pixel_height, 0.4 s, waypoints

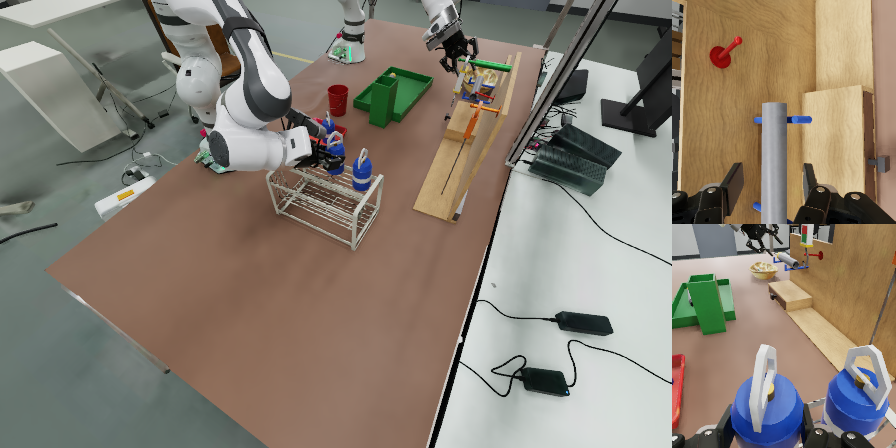R -10 528 641, 65 51 57, 66 0 -75, 57. L 498 519 1106, 52 70 -49, -64 70 32, 54. Camera 757, -1 80 59, 100 1 0

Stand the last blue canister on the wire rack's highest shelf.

R335160208499500500460 L473085200499501500499
